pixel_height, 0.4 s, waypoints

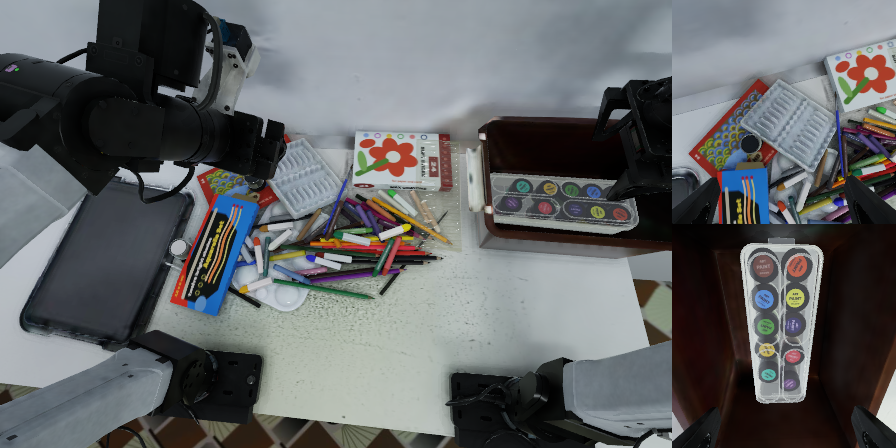R 342 385 232, -1 100 -2, -11 -2 -99, 92. L -134 360 266, 18 84 51, 94 0 -34, 88. Camera 557, -5 93 37, 100 5 0

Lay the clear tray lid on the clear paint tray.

R616160179502500498501 L251142197500501500499
